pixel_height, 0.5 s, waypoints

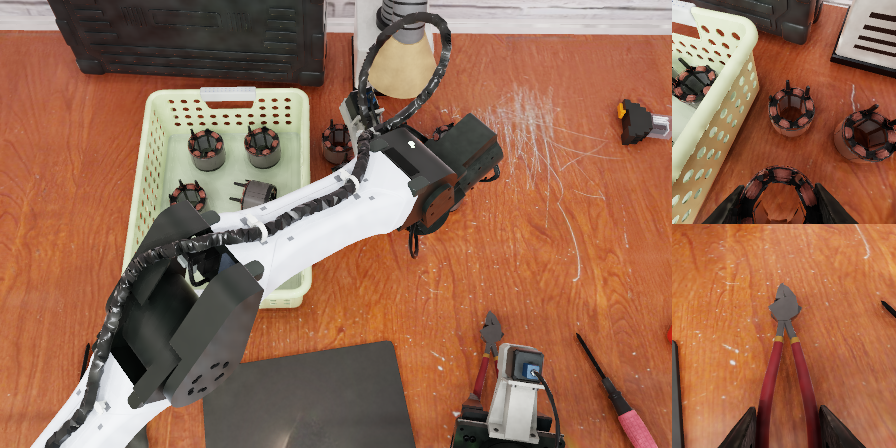R 181 690 150, 10 68 73, 99 0 -14, 41. L 37 673 437, -32 69 65, 92 5 40, 48. Camera 732, 1 88 48, 100 -2 0

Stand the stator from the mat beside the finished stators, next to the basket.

R491406043500500500494 L349184042498499507494
